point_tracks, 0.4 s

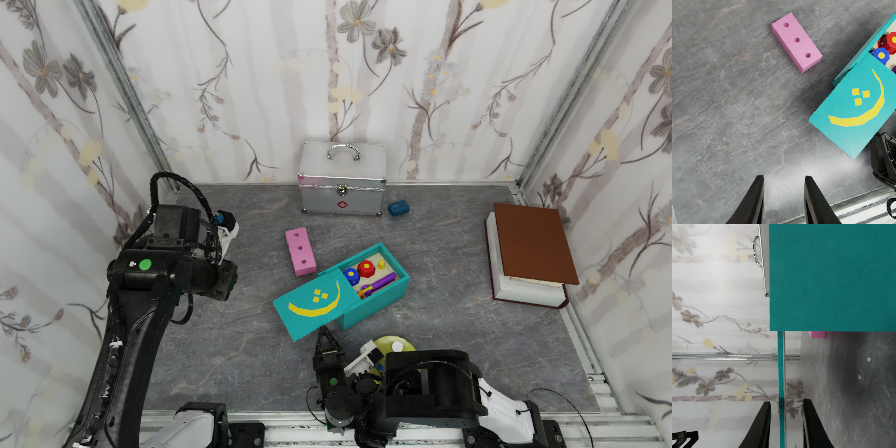R -27 246 823, -20 -76 62, 0 63 78, 24. L -212 102 712, 17 16 97, 95 25 -21, 29. Camera 881, 0 -63 -78
0: (334.5, 390.0, 0.749)
1: (323.8, 330.1, 0.806)
2: (324.2, 338.0, 0.841)
10: (191.8, 275.4, 0.595)
11: (237.4, 280.5, 0.707)
12: (214.7, 273.5, 0.717)

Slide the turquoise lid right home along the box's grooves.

0: (336.5, 397.9, 0.736)
1: (326.1, 336.1, 0.792)
2: (326.1, 344.1, 0.827)
10: (191.8, 275.5, 0.595)
11: (237.4, 280.6, 0.707)
12: (214.9, 273.6, 0.717)
